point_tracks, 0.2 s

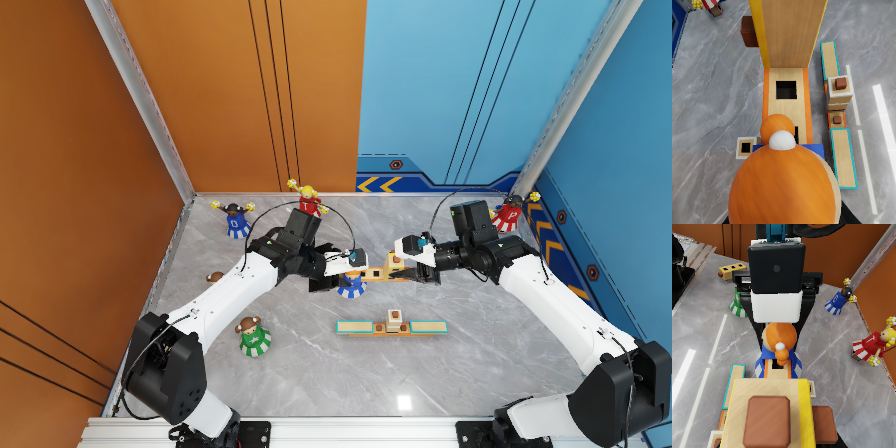R 127 89 752, -86 20 47, 1 -92 40, 43. L 25 121 807, 69 31 65, 0 90 -43, 40. Camera 883, 0 -64 -77
0: (450.0, 256.1, 0.696)
1: (395.0, 278.6, 0.740)
2: (393.3, 250.9, 0.765)
10: (308.5, 263.6, 0.729)
11: (346.7, 288.1, 0.794)
12: (346.3, 263.3, 0.820)

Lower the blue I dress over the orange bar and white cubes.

0: (450.1, 255.7, 0.695)
1: (394.3, 268.0, 0.747)
2: (393.8, 259.2, 0.755)
10: (313.9, 261.7, 0.727)
11: (351.5, 276.9, 0.803)
12: (351.2, 268.7, 0.811)
